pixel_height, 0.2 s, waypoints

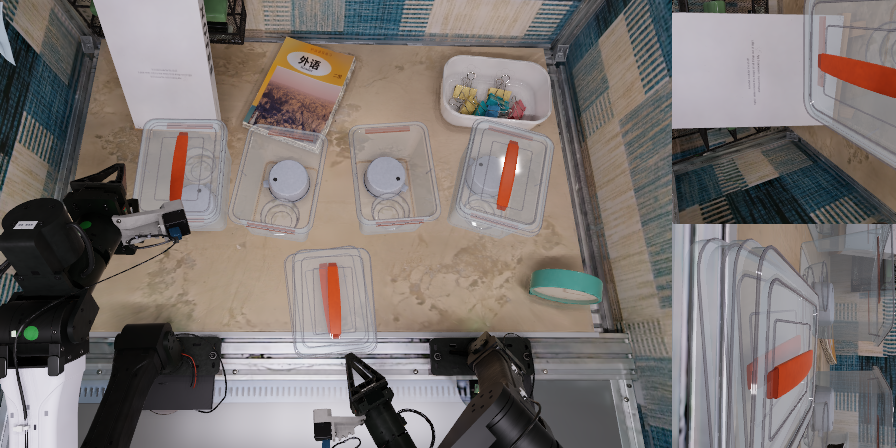R 49 823 -19, -47 29 84, -3 -95 31, 40. L -301 596 238, 1 50 86, -1 86 -50, 62. Camera 877, 2 96 30, 100 -3 0

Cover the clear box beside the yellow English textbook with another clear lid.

R351367053498501501499 L125188281500500500501
